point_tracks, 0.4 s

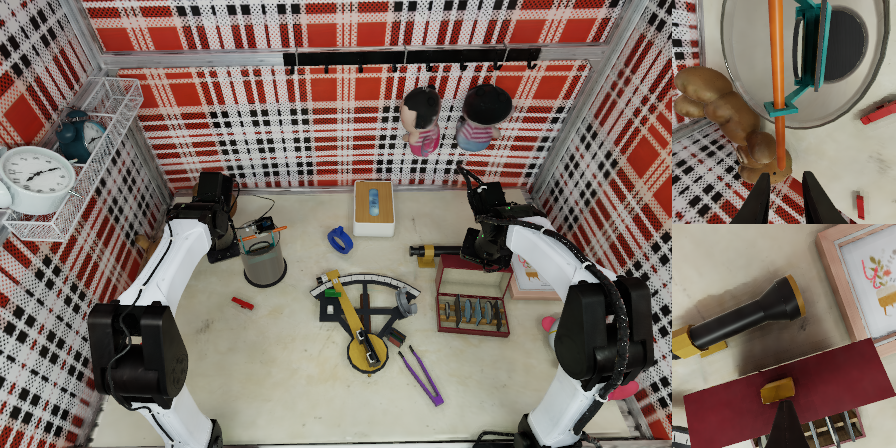R 339 81 923, 15 35 93, 92 30 -26, 0. L -256 45 898, -16 22 96, 30 94 -16, 21. Camera 898, -1 -64 -77
0: (491.3, 242.8, 0.812)
1: (475.9, 256.9, 0.925)
2: (484.5, 259.7, 0.920)
10: (216.9, 233.2, 0.782)
11: (226.1, 252.2, 0.894)
12: (221.5, 235.0, 0.901)

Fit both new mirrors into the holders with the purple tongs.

0: (490.8, 245.6, 0.811)
1: (475.2, 261.0, 0.924)
2: (484.0, 263.5, 0.919)
10: (216.9, 231.6, 0.782)
11: (225.8, 250.7, 0.894)
12: (220.8, 233.3, 0.901)
